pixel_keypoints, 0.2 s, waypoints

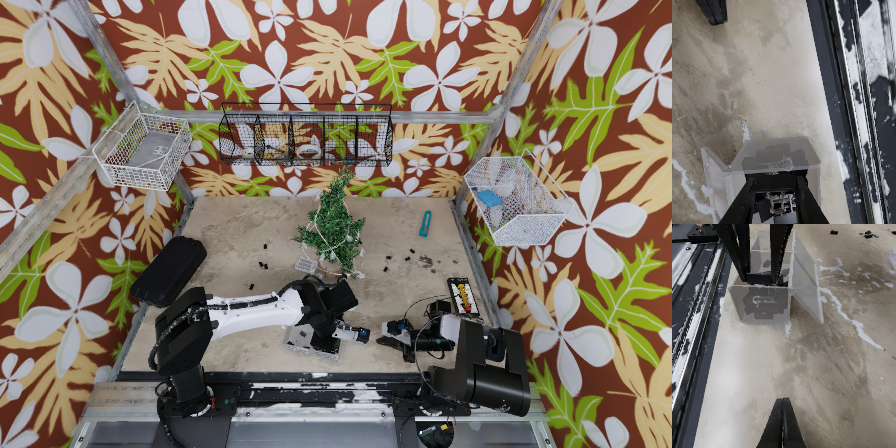R 131 342 824, -87 21 44, 13 -76 63, 0. L -1 328 796, 27 67 69, -28 74 -61, 25. Camera 891, 0 -64 -77

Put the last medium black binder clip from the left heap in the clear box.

R586673500 L484644496493680501497663492
